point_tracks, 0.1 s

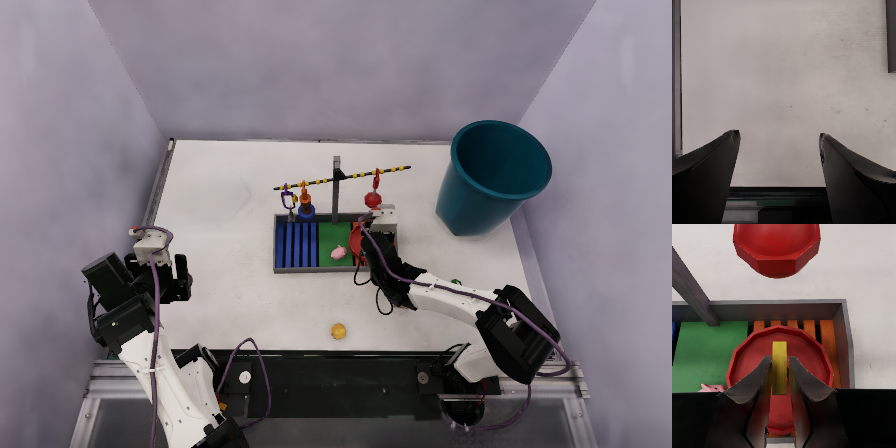R 96 20 983, -4 -66 75, 100 -1 5, 12. L -365 121 825, -1 -34 94, 100 1 1, 63. Camera 987, 2 -49 -87
0: (377.5, 264.8, 0.893)
1: (366.0, 231.5, 0.982)
2: (377.8, 231.4, 0.984)
10: (148.5, 307.5, 0.712)
11: (192.2, 277.9, 0.826)
12: (154.9, 277.8, 0.824)

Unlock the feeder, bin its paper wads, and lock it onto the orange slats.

0: (378.7, 268.1, 0.898)
1: (369.3, 235.1, 0.989)
2: (376.7, 234.9, 0.989)
10: (148.4, 307.5, 0.712)
11: (192.3, 277.9, 0.825)
12: (154.7, 277.8, 0.824)
